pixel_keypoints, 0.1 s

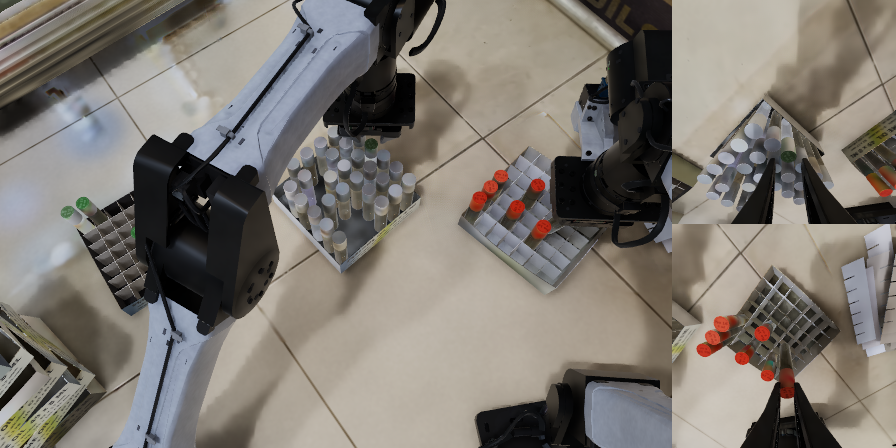R 274 -15 627, 5 23 97, 100 5 -7, 15. L 44 -114 699, 7 31 95, 100 3 -9, 28. Camera 705, -5 -39 -92

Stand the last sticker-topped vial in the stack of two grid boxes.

R794417470731455479758457479 L533289499554368499514367500
